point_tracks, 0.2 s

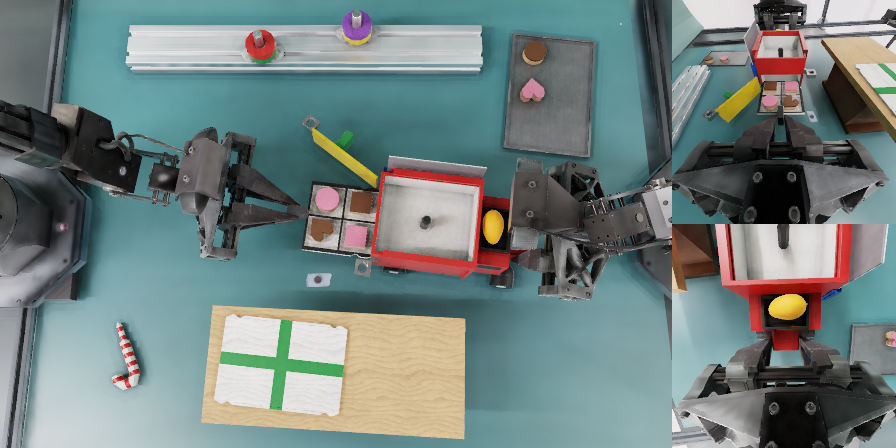R 231 22 753, -36 16 92, 14 -97 22, 40. L -57 -17 760, 92 20 33, -13 97 -21, 9. Camera 796, -4 -23 -97
0: (593.3, 227.6, 0.643)
1: (518.9, 265.6, 0.747)
2: (522.5, 218.9, 0.760)
10: (195.2, 189.5, 0.721)
11: (288.8, 221.7, 0.757)
12: (292.3, 199.2, 0.763)

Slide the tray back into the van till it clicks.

0: (593.5, 227.6, 0.643)
1: (519.4, 259.3, 0.749)
2: (522.1, 225.0, 0.758)
10: (202.2, 190.3, 0.722)
11: (295.5, 218.8, 0.760)
12: (297.8, 203.6, 0.765)
